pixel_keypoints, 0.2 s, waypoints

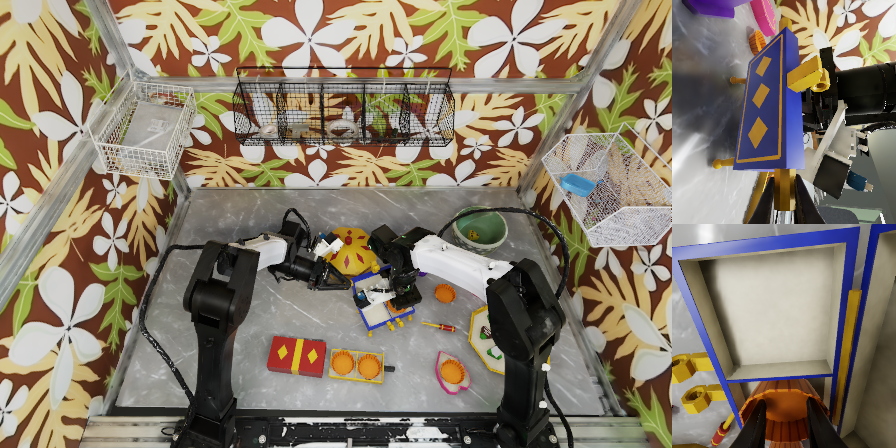R 155 198 907, 3 63 78, -31 -73 61, 27. L 24 151 889, 94 34 0, 13 -37 -92, 14. Camera 888, 0 -63 -78

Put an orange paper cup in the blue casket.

R566580500563626503558606497 L464565500511589507508591493
